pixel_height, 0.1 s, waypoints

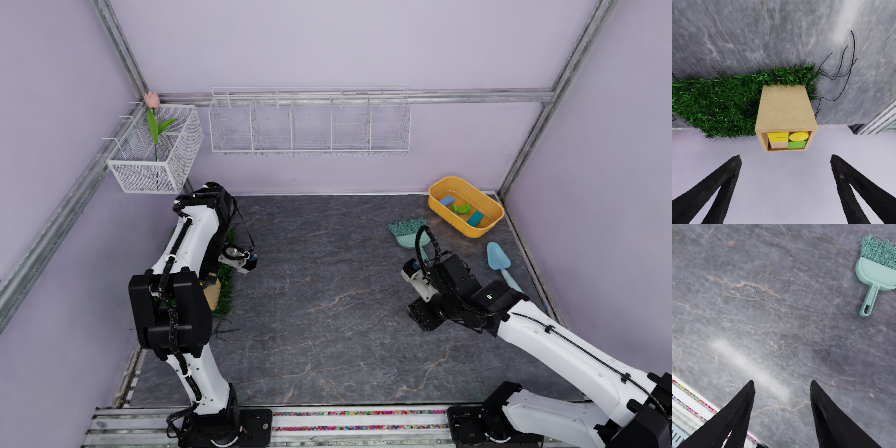R 198 738 355, -29 87 39, 81 0 59, 55. L -337 726 453, -39 92 -4, 2 -3 -100, 90. Camera 878, 0 77 64, 100 0 0

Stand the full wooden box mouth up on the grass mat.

R418307140500500499501 L205268160502500499502
